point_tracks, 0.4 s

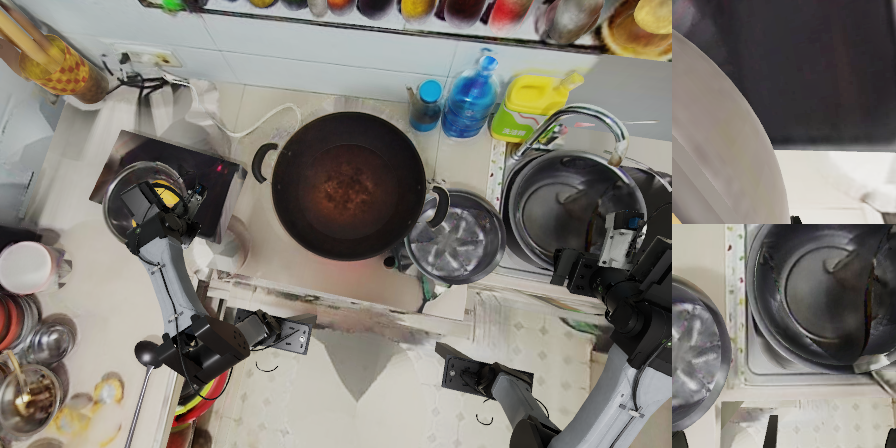R 448 64 690, 19 -31 93, 97 18 -14, 92. L -385 3 947, -23 -4 97, 82 53 22, 8. Camera 1042, -10 -20 -98
0: (619.1, 291.3, 0.578)
1: (552.9, 253.8, 0.697)
2: (619.5, 266.0, 0.682)
10: (170.5, 227.6, 0.831)
11: (184.8, 228.2, 0.950)
12: (174.6, 222.2, 0.944)

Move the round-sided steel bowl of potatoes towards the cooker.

0: (619.1, 291.3, 0.578)
1: (552.9, 253.8, 0.697)
2: (619.6, 265.9, 0.682)
10: (148.3, 247.0, 0.805)
11: (159.7, 240.7, 0.922)
12: (151.8, 236.5, 0.915)
